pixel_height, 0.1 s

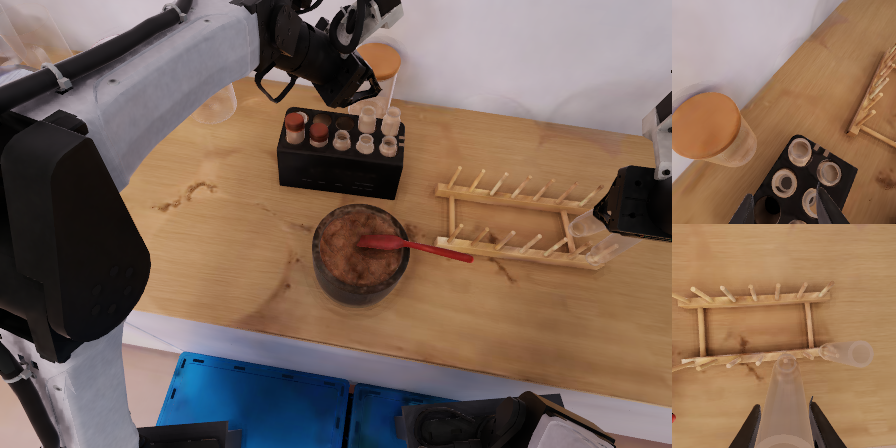R 345 361 211, 15 89 44, 98 -7 -19, 29. L 56 367 427, 67 64 37, 47 2 -88, 37. Camera 556, 3 89 46, 100 -4 0

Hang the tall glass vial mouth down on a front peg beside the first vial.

R617216187495501500494 L365100150496500505498
